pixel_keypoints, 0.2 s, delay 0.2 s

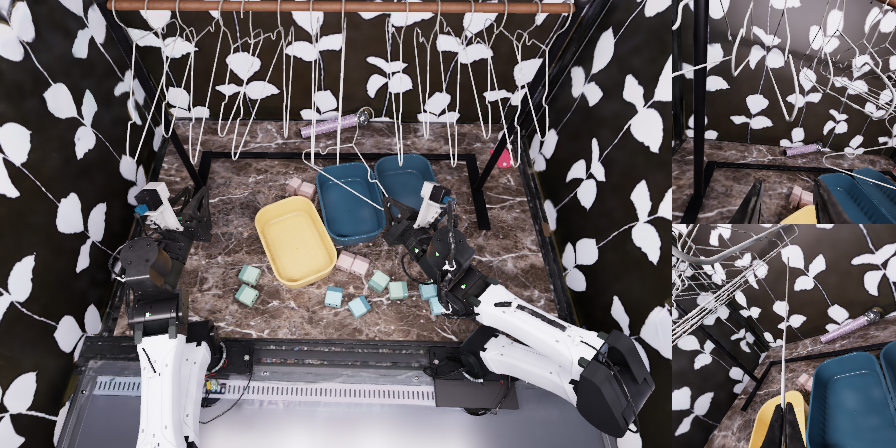R 110 -44 817, -50 -74 45, 70 -3 72, 3. L -274 -60 757, 16 -88 44, 96 3 -28, 36. Camera 961, 0 -49 -87

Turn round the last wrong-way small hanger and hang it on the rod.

R602534531554480505557480504 L345542574392477541385479574
